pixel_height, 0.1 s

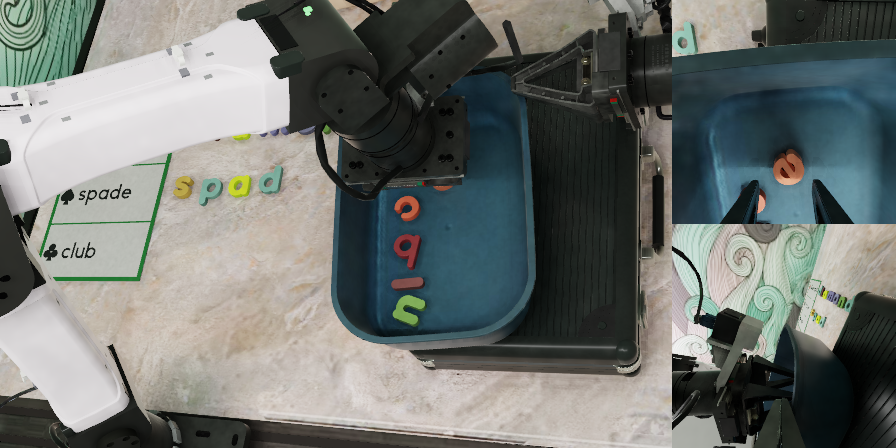R -74 647 462, -99 4 17, 8 97 23, 0. L -170 682 419, 3 97 23, 99 0 -13, 37. Camera 779, -32 83 46, 93 36 0

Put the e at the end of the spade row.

R527083132500500500500 L439166093503501497499
